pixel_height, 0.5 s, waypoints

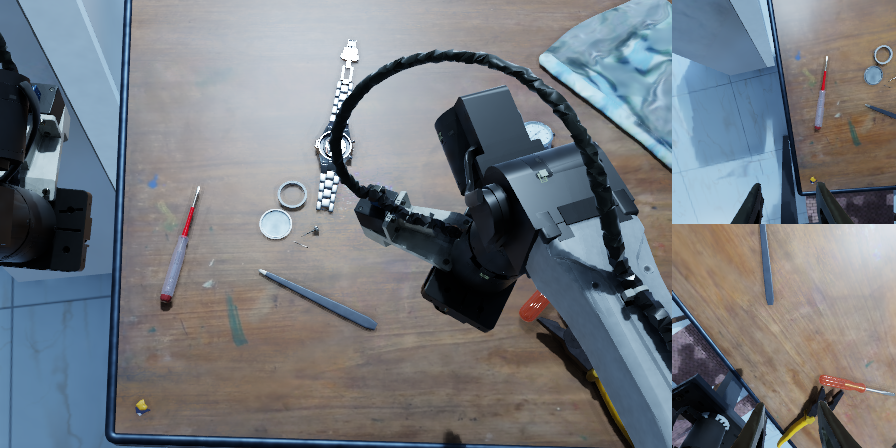R 141 705 224, -9 99 5, 48 0 88, 39. L -219 667 259, 2 95 32, 100 0 -8, 39. Camera 868, 4 93 38, 100 -4 0

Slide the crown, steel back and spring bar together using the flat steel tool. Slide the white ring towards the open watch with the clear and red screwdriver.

R453292162500495502501 L057231200499500500501
